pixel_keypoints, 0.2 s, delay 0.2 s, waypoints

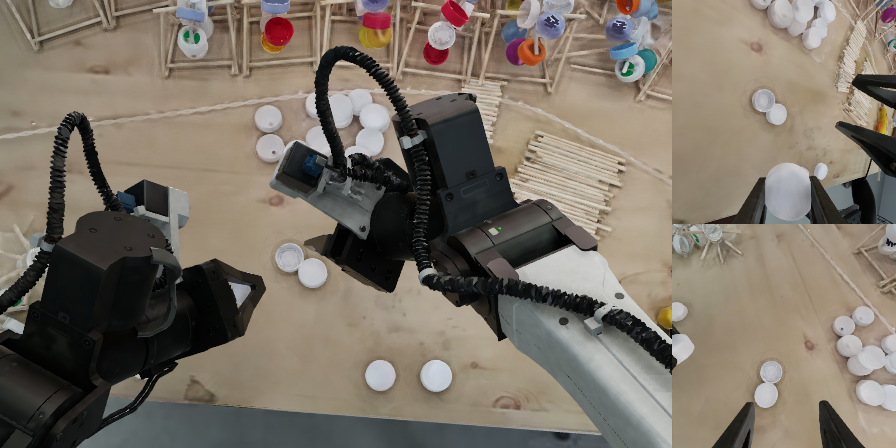R -11 -1 612, -65 -3 76, 36 -89 28, 45. L -88 62 589, 50 -16 85, 79 -32 -53, 28. Camera 699, 0 -31 -95

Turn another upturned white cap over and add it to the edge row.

R528491508466557539493465537 L307733483380649530340671498
